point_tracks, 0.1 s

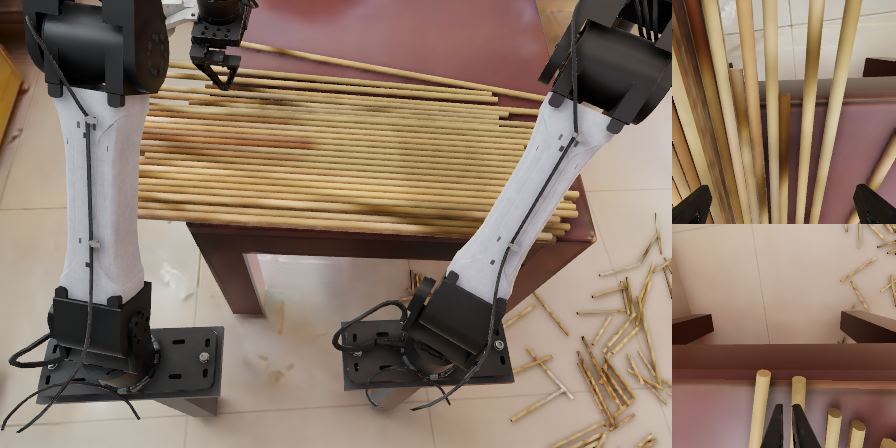R 382 -201 770, 12 40 91, -5 92 -39, 8. L -166 -252 734, -6 47 88, 6 -88 47, 93. Camera 608, 4 -46 -89
0: (598.8, 46.2, 0.660)
1: (569.4, 93.6, 0.775)
2: (571.9, 107.6, 0.764)
10: (216.7, -8.5, 0.628)
11: (235.0, 36.0, 0.760)
12: (223.1, 88.4, 0.707)

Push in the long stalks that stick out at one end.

0: (597.7, 50.1, 0.667)
1: (572.6, 99.1, 0.780)
2: (575.6, 112.5, 0.768)
10: (218.3, -1.4, 0.647)
11: (231.8, 40.9, 0.780)
12: (221.1, 92.5, 0.725)
